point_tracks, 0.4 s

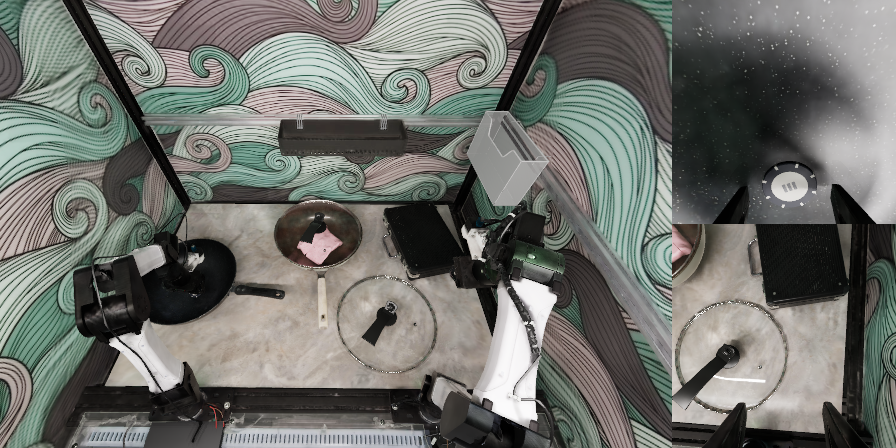R 303 113 672, -3 20 98, 100 -5 4, 53. L -470 216 950, 2 56 83, 99 9 -9, 55. Camera 880, -1 -65 -76
0: (494.8, 270.4, 0.554)
1: (450.2, 273.5, 0.670)
2: (481.0, 271.6, 0.673)
10: (176.2, 274.3, 0.851)
11: (204.6, 290.7, 0.947)
12: (183.2, 288.1, 0.953)

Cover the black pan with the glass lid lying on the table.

0: (494.7, 270.4, 0.555)
1: (449.9, 273.5, 0.671)
2: (481.2, 271.6, 0.673)
10: (172.6, 269.6, 0.827)
11: (202.3, 286.7, 0.923)
12: (180.6, 284.0, 0.930)
